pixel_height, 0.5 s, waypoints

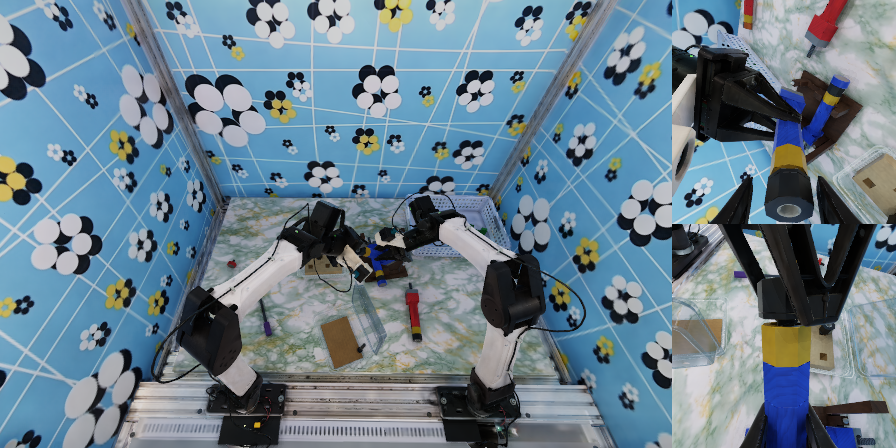R 123 722 478, -83 55 -7, -19 -16 97, 26. L 66 669 461, 69 65 32, -56 76 -34, 42. Camera 896, 0 77 64, 100 0 0

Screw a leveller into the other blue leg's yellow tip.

R378253174505498499475 L360250228483488492501
